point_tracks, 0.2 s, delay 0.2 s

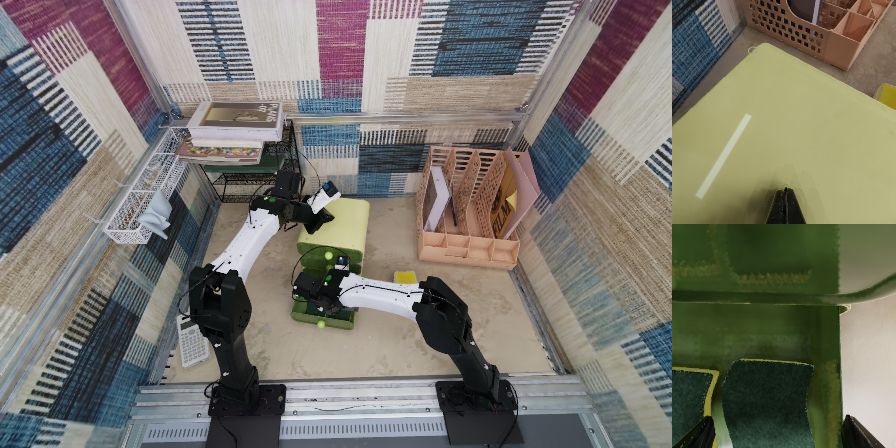R 20 219 886, 18 16 97, 98 9 -20, 76. L -18 -19 869, 70 11 70, 44 71 -55, 0. Camera 906, -2 -63 -78
0: (335.4, 298.1, 0.770)
1: (327.6, 292.4, 0.895)
2: (357.8, 296.7, 0.877)
10: (298.6, 212.5, 0.784)
11: (331.4, 220.1, 0.863)
12: (328.6, 215.5, 0.874)

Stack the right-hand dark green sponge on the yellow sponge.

0: (334.8, 302.3, 0.787)
1: (326.4, 298.3, 0.912)
2: (356.3, 301.8, 0.894)
10: (299.3, 214.6, 0.791)
11: (331.6, 223.0, 0.870)
12: (328.8, 218.5, 0.881)
